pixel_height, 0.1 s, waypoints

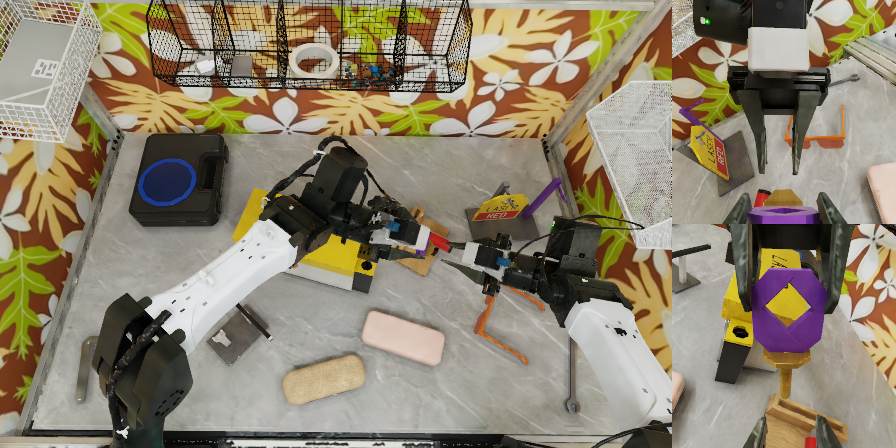R 208 637 269, -85 33 41, 27 -39 88, 30. L 145 587 265, 93 33 -16, -29 36 -89, 38. Camera 834, 1 89 46, 100 -1 0

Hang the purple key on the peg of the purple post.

R451253197501501499501 L420246243499500501462
